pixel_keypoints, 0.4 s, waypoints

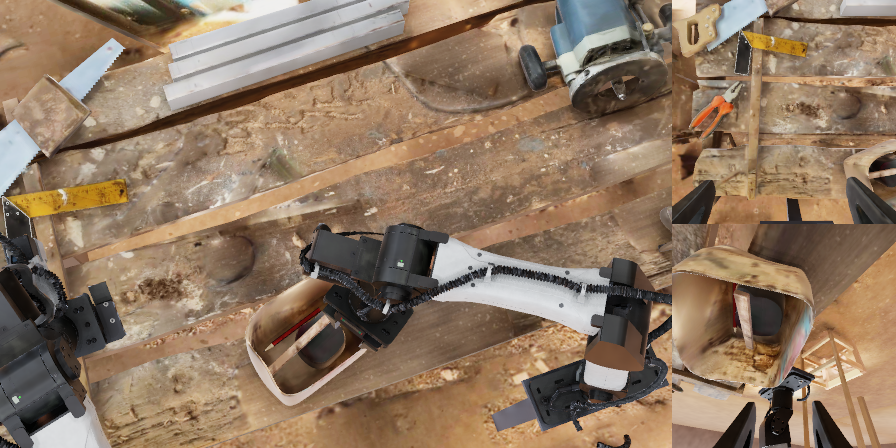R 22 145 1132, -24 50 83, 80 59 -13, 40. L -325 108 1000, -16 -18 97, 94 -33 10, 94. Camera 1299, 0 -30 -95

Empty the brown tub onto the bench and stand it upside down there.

R538613505502655505534692502
